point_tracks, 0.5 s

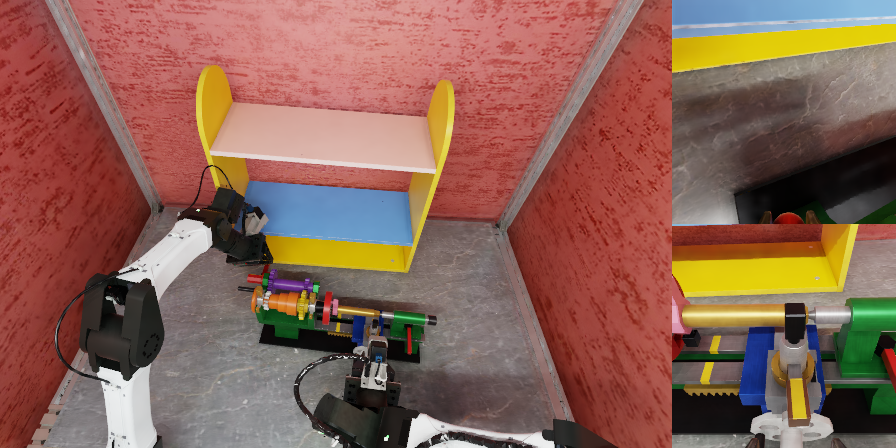R 75 280 734, 10 -44 89, 99 10 -6, 34. L -176 93 904, 48 40 78, 87 -14 -47, 16. Camera 882, 3 -66 -75
0: (371.1, 411.1, 0.626)
1: (359.0, 356.9, 0.735)
2: (384.9, 360.3, 0.732)
10: (234.2, 243.4, 0.810)
11: (272.8, 259.4, 0.895)
12: (261.7, 260.8, 0.912)

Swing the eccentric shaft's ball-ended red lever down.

0: (371.2, 411.1, 0.626)
1: (359.0, 356.9, 0.735)
2: (385.0, 360.2, 0.732)
10: (234.4, 249.7, 0.830)
11: (272.0, 268.6, 0.908)
12: (262.8, 269.8, 0.924)
